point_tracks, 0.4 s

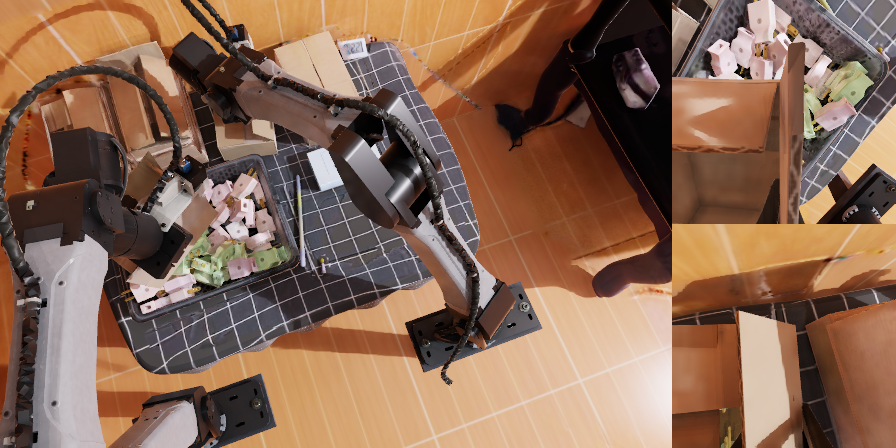R -136 -224 856, 7 -26 96, 98 -15 -11, 27. L -225 26 671, 15 13 98, 82 53 -19, 3. Camera 808, 0 -31 -95
0: (243.5, 99.6, 0.741)
1: (247.7, 101.2, 0.859)
2: (273.1, 96.6, 0.854)
10: (126.2, 233.3, 0.553)
11: (182.0, 246.8, 0.669)
12: (169.7, 238.1, 0.673)

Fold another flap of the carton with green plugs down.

0: (230.5, 90.9, 0.721)
1: (231.4, 89.1, 0.836)
2: (257.7, 85.2, 0.834)
10: (126.3, 233.4, 0.554)
11: (181.8, 246.7, 0.669)
12: (170.2, 238.4, 0.673)
